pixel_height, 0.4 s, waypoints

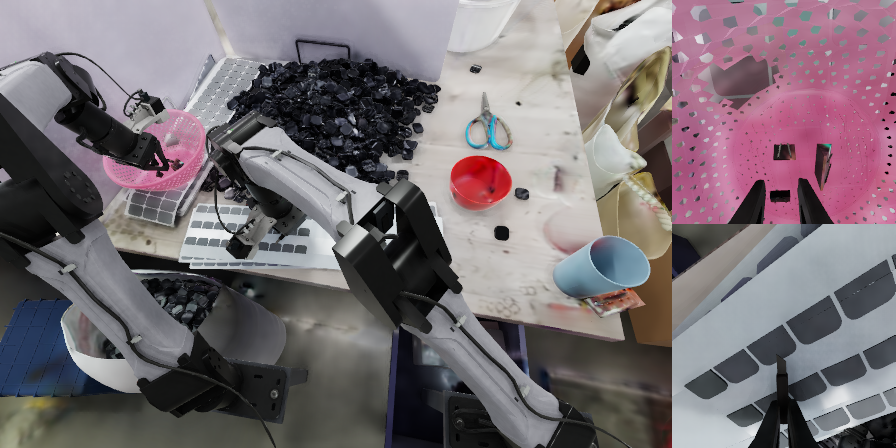R -141 532 259, 0 100 -1, -77 1 64, 7. L -434 493 403, 9 98 18, 94 -2 -33, 25. Camera 553, -7 90 44, 100 8 0

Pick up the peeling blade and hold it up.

R287223033500500500496 L135137159521507507499
